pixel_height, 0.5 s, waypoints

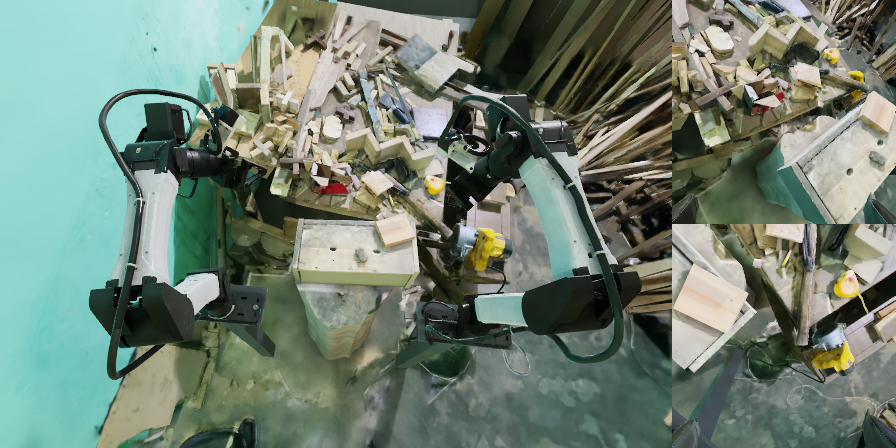R 291 656 430, -12 95 29, 70 -12 70, 92. L -182 635 472, 62 62 48, 73 -23 -65, 92. Camera 1020, 2 89 46, 100 -2 0

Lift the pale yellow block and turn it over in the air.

R431198317490427480500 L280177363526555463500
